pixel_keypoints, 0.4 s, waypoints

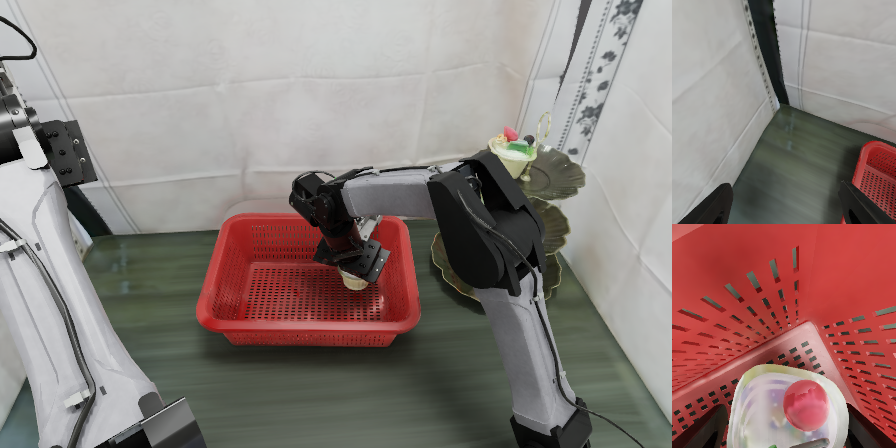R 40 84 874, 20 45 87, 87 31 -37, 81. L -351 -67 526, -41 -7 91, 87 -31 37, 75. Camera 679, 0 -76 -65

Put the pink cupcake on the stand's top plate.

R509527501499553499543578502 L177407500248398502154433498
